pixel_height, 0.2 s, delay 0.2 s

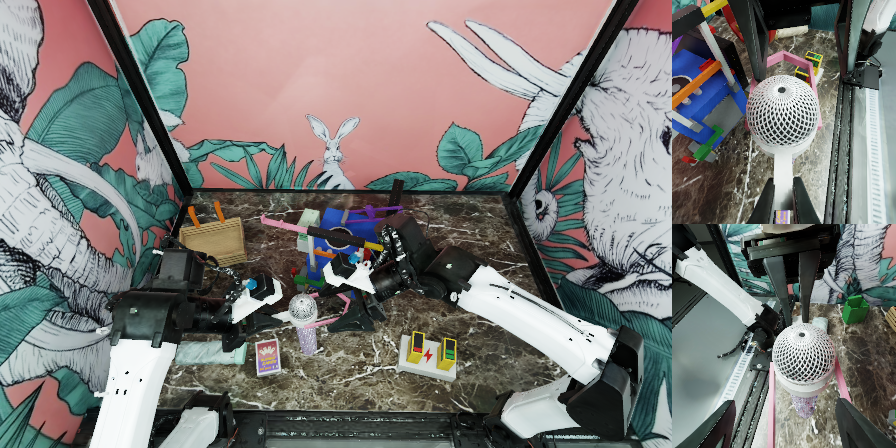R -7 589 279, -87 42 -26, -23 13 97, 71. L -111 604 268, 78 58 22, 26 1 -96, 12. Camera 888, 0 77 63, 100 -1 0

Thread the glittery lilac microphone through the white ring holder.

R365300325506510499501 L275320284500501499488
